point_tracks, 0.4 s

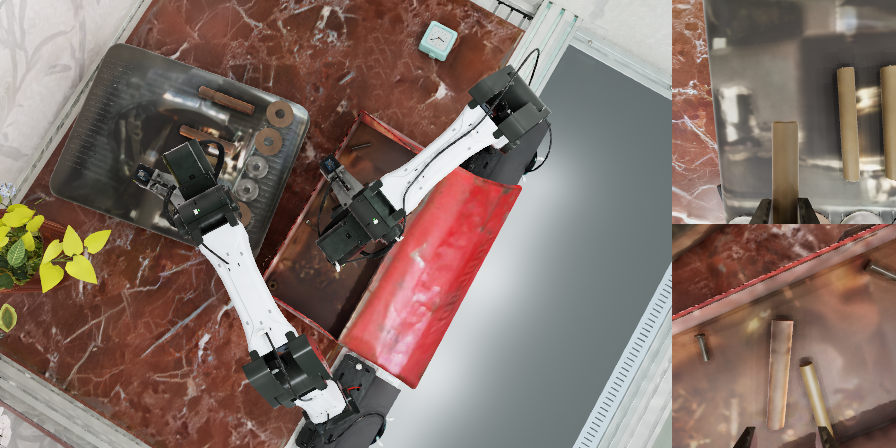R 35 -31 1199, -16 -13 98, 80 -60 5, 33. L -250 -37 1132, -37 -5 93, 41 -90 12, 14. Camera 1292, 0 -11 -99
0: (368.1, 214.6, 1.081)
1: (343.3, 215.8, 1.197)
2: (366.0, 198.6, 1.200)
10: (205.4, 204.2, 1.021)
11: (196.9, 194.3, 1.134)
12: (188.4, 211.5, 1.130)

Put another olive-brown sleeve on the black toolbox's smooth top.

0: (369.3, 226.2, 1.109)
1: (345.6, 225.8, 1.225)
2: (368.9, 210.6, 1.228)
10: (193.6, 185.6, 1.045)
11: (183.2, 180.8, 1.156)
12: (178.7, 191.1, 1.154)
